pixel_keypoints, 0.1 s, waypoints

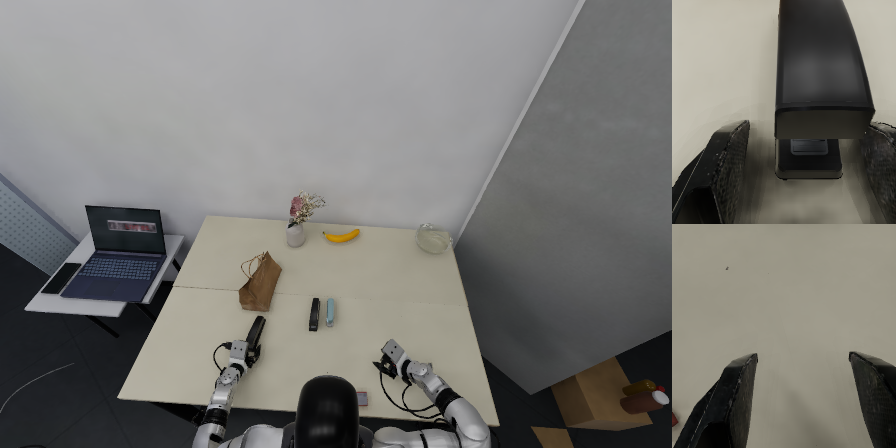R 142 434 943, -62 5 78, 63 -55 54, 45. L -300 430 1020, 14 -29 95, 98 14 -10, 53. Camera 1057, 2 -68 -74

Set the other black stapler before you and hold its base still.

R573716500537712498550684503 L402721506429686505406679506
